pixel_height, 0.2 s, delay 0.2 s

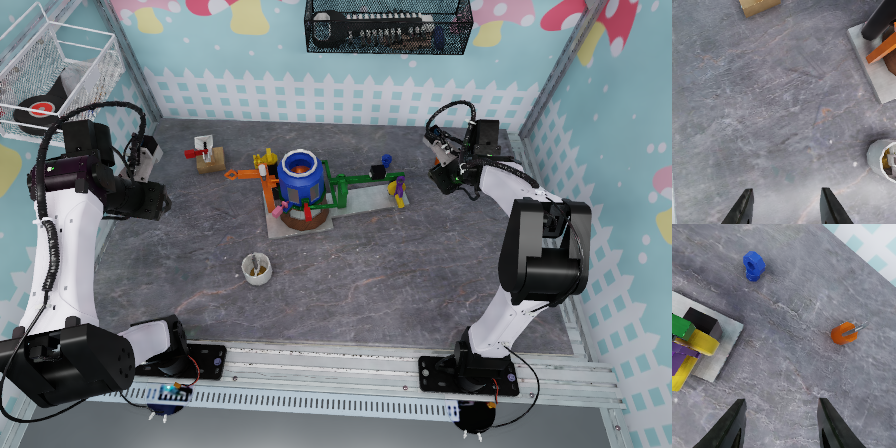R 262 718 639, -22 73 65, 80 -24 55, 44. L -349 616 460, 8 86 50, 98 1 -18, 40. Camera 845, 1 83 56, 100 -1 0

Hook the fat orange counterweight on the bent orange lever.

R449162102497521519501 L157206228498500498501
